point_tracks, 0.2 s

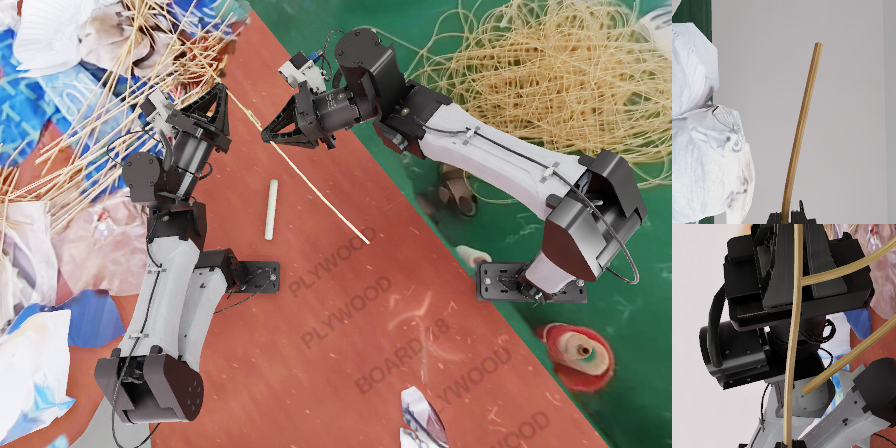R -102 -136 592, -93 28 23, 29 22 93, 4. L -191 -219 639, 42 -91 2, -16 -9 -98, 6. Camera 844, -11 -15 -98
0: (342.8, 108.4, 0.565)
1: (265.7, 131.9, 0.581)
2: (272.6, 138.6, 0.603)
10: (189.3, 156.9, 0.637)
11: (216.7, 87.8, 0.626)
12: (223.8, 94.6, 0.652)

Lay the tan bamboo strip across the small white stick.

0: (343.3, 108.1, 0.565)
1: (267.0, 132.9, 0.583)
2: (272.9, 138.5, 0.601)
10: (189.3, 156.9, 0.637)
11: (213.0, 84.2, 0.614)
12: (227.2, 97.8, 0.665)
